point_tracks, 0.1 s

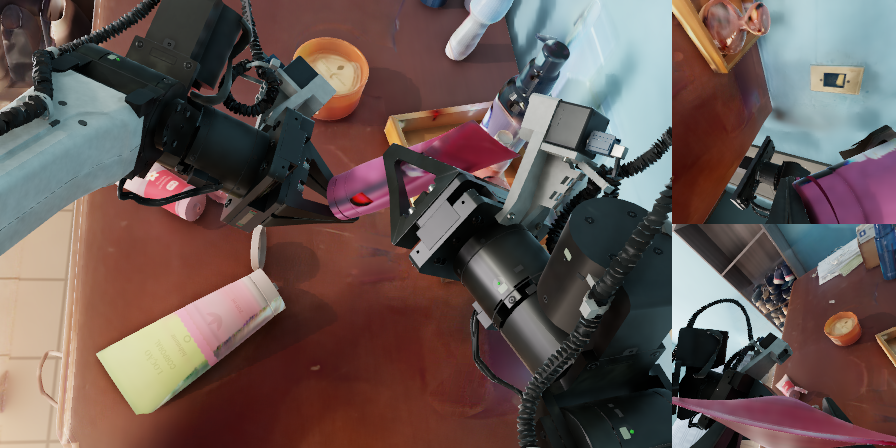R 65 -43 549, -46 -68 57, 66 17 73, 54. L 8 -12 609, 85 38 35, 48 -35 -80, 0. Camera 699, 15 -48 -86
0: (516.4, 283.1, 0.480)
1: (391.6, 156.3, 0.521)
2: (448.2, 178.4, 0.576)
10: (215.3, 149.1, 0.567)
11: (351.4, 204.8, 0.601)
12: (339.7, 213.4, 0.617)

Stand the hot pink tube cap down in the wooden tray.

0: (514.8, 285.1, 0.483)
1: (394.2, 163.1, 0.530)
2: (442.2, 182.0, 0.576)
10: (215.6, 150.2, 0.570)
11: (350.5, 205.6, 0.605)
12: (338.7, 214.1, 0.621)
